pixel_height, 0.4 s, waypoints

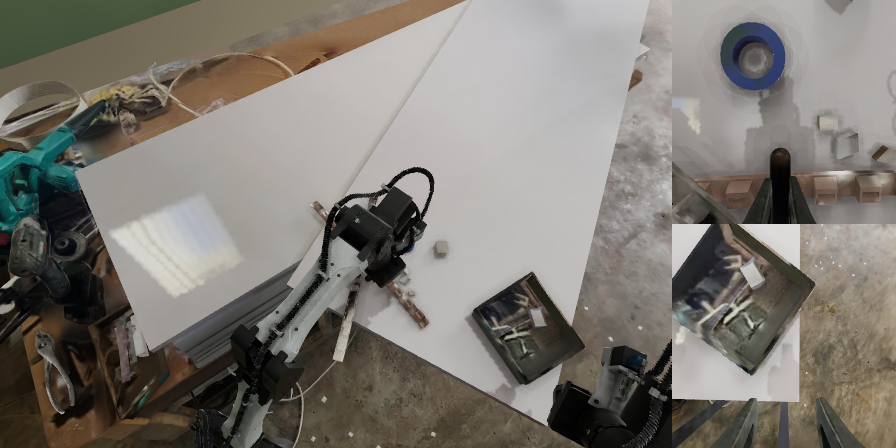R 370 644 59, 24 85 47, 88 1 -47, 42. L 95 730 319, 23 96 16, 60 -1 -80, 12. Camera 970, 0 86 50, 100 0 0

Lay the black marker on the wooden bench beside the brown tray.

R574399326500500500501 L383261281505500492494
